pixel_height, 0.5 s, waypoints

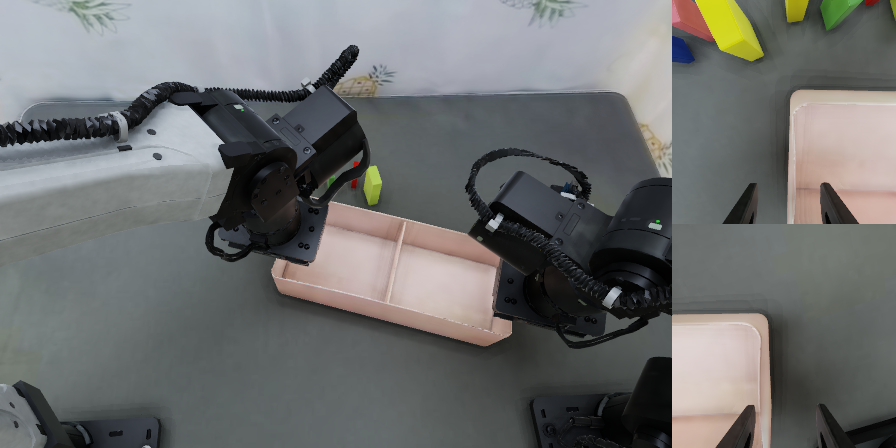R 232 507 149, 10 98 17, 96 -5 -26, 43. L -49 506 224, 3 98 18, 97 2 -24, 43. Camera 571, 3 90 44, 100 -3 0

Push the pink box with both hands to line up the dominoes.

R510298051503500505493 L287240051502500498492
